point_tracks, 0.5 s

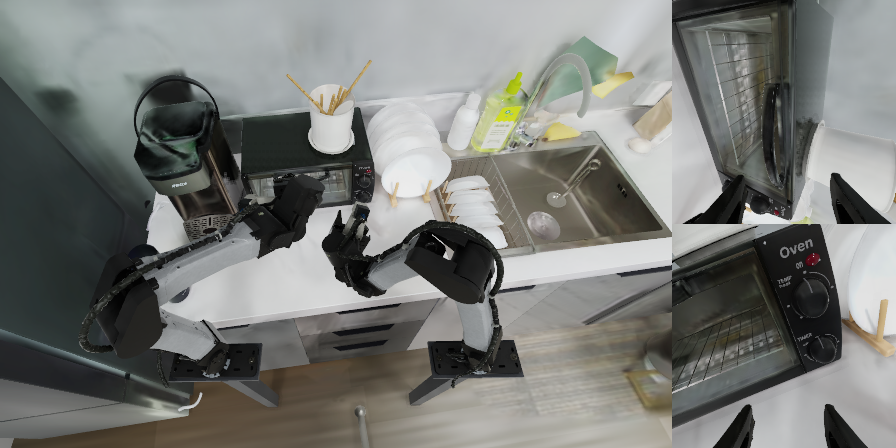R 33 -19 945, 4 -73 68, 95 24 20, 50. L -107 -86 840, -11 -51 85, -6 -85 -52, 58. Camera 899, -1 -54 -84
0: (347.7, 252.0, 0.863)
1: (336.0, 213.9, 0.938)
2: (360.5, 220.2, 0.952)
10: (291.3, 212.5, 0.738)
11: (289.0, 173.0, 0.820)
12: (293.2, 202.7, 0.861)

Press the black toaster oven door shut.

0: (346.3, 246.2, 0.872)
1: (338.7, 209.8, 0.949)
2: (355.4, 214.1, 0.959)
10: (291.8, 212.1, 0.739)
11: (289.8, 173.0, 0.821)
12: (293.8, 202.6, 0.861)
